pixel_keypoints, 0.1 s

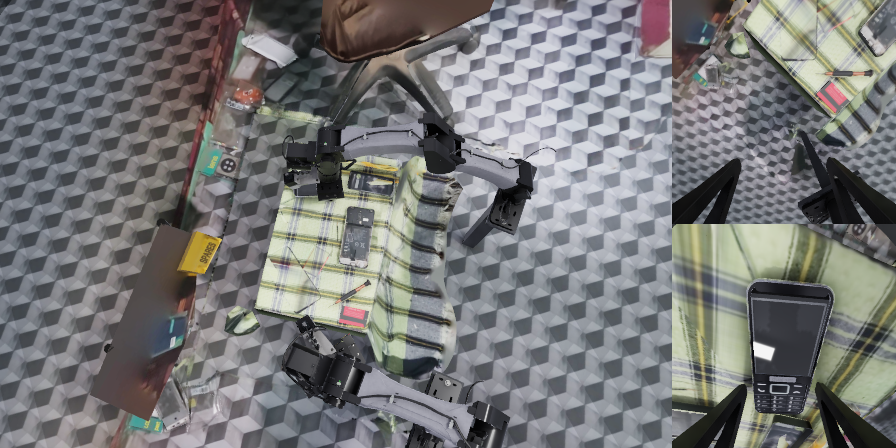R -21 -102 1373, -2 31 95, -12 -95 30, 75. L -22 296 1096, -13 9 99, 85 -50 15, 92. Camera 1296, 0 -30 -95

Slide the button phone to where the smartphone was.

R493418499495466499489425497 L496719500513682500467725500
